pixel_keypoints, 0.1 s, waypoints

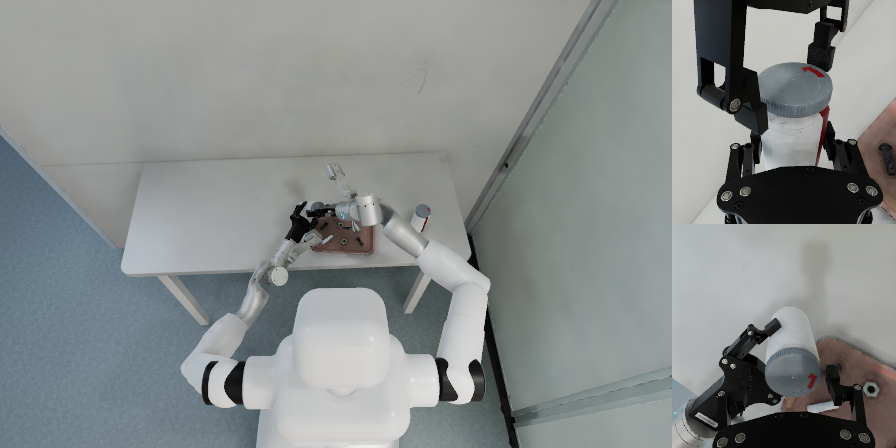R -54 -45 1309, -54 -4 84, 82 -27 51, 67. L -89 -44 1362, 42 -80 43, 66 60 46, 52. Camera 1257, 2 -51 -86

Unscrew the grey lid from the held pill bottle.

R505480501480480511489476491 L457524500477485493470475507
